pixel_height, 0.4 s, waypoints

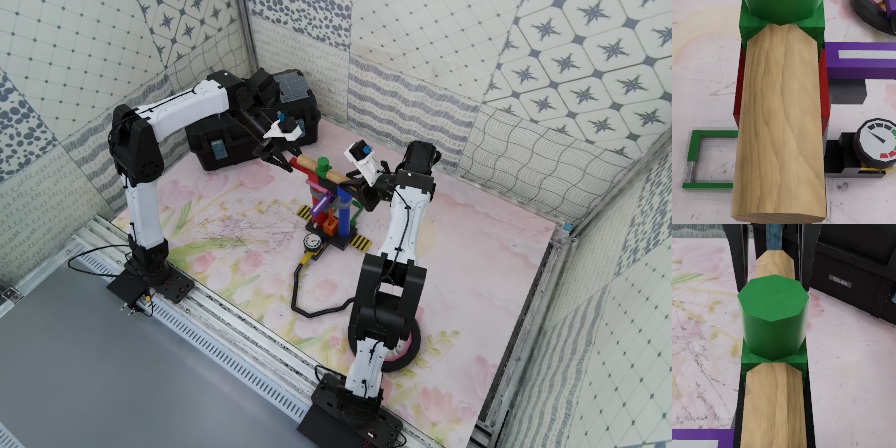R 26 714 583, -76 41 50, 55 0 83, 24. L -107 741 670, 68 60 -43, -55 2 -84, 43. Camera 964, 0 84 55, 100 0 0

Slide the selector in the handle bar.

R350190221488505496476 L294162219501499501501
